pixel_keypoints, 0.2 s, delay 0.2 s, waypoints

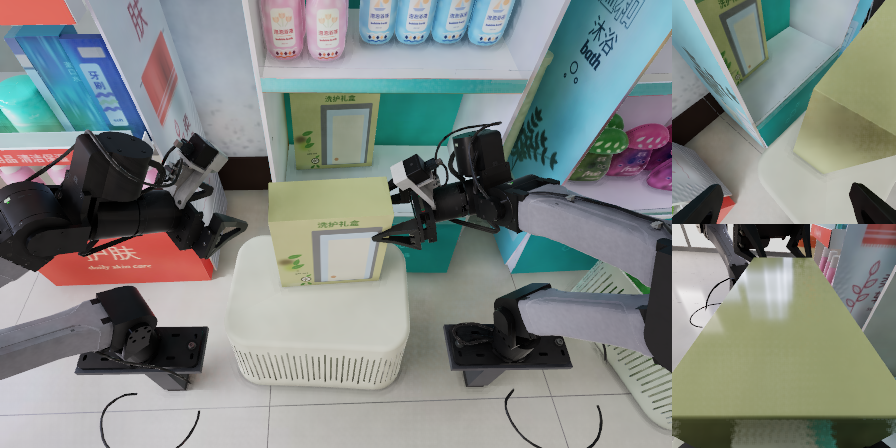R 66 -11 668, -96 21 16, -9 -83 55, 69. L -175 -25 624, 59 -9 80, 66 61 -43, 92. Camera 724, 2 -59 -81

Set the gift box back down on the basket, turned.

R614468500543510512538475482
